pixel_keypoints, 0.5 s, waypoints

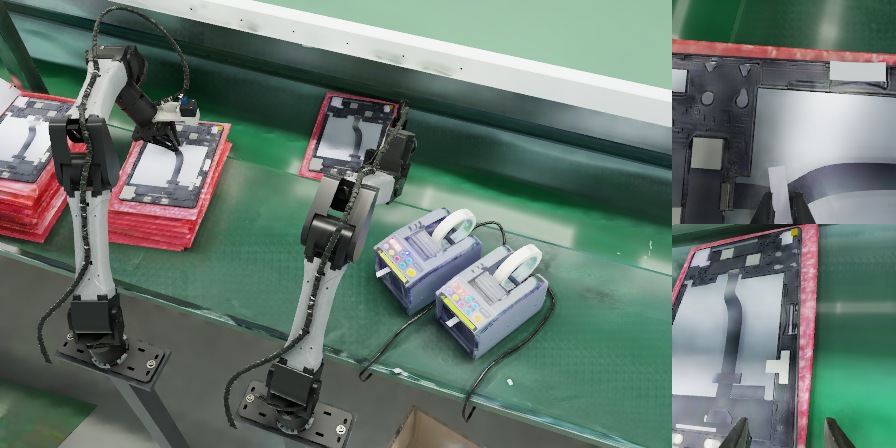R 102 -139 1526, -3 -28 96, 96 27 11, 43. L -353 -173 1476, 47 57 67, -8 78 -62, 13. Camera 1203, -1 -59 -81

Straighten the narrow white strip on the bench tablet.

R550425500530401500559415500 L304324500339385502342372499
